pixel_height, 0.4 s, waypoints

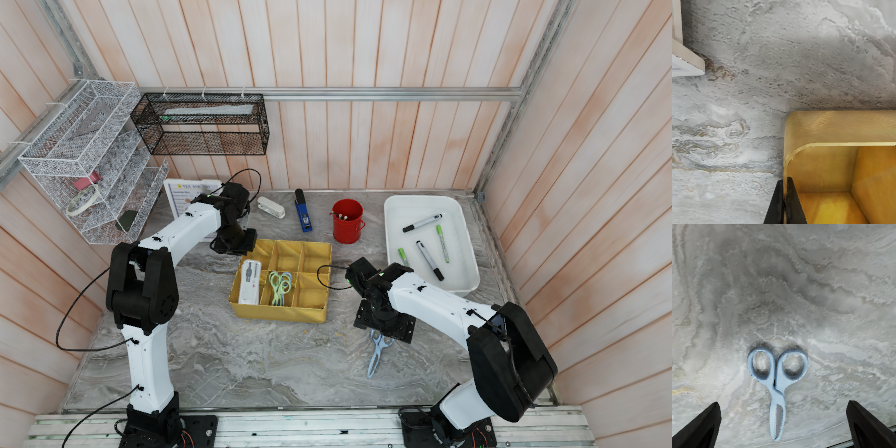R 118 813 331, 11 99 7, 93 -8 -35, 90. L -266 804 559, 2 98 19, 100 -1 -8, 3. Camera 878, 0 77 64, 100 0 0

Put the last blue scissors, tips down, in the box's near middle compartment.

R384329071502505508501 L244254069498501502497
